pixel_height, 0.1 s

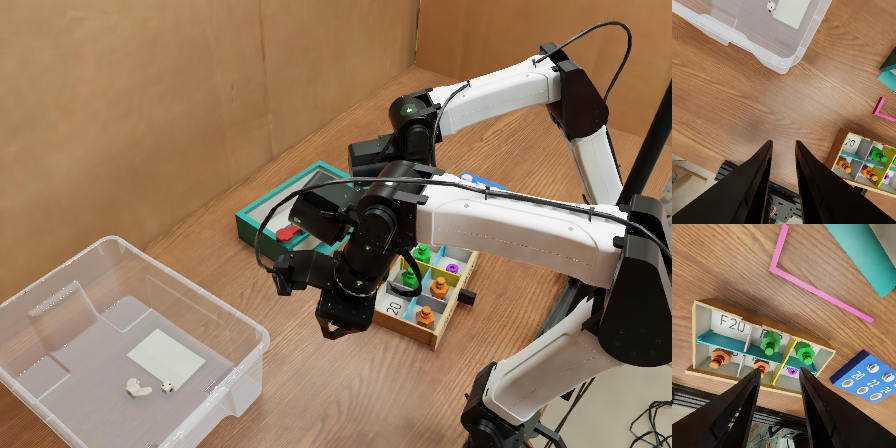R 128 665 718, 7 100 4, 8 -5 100, 40. L -5 586 458, -28 96 6, 17 -1 98, 25. Camera 779, 0 66 75, 100 0 0

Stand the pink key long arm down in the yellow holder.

R398227113504472496494 L333325193500500500499
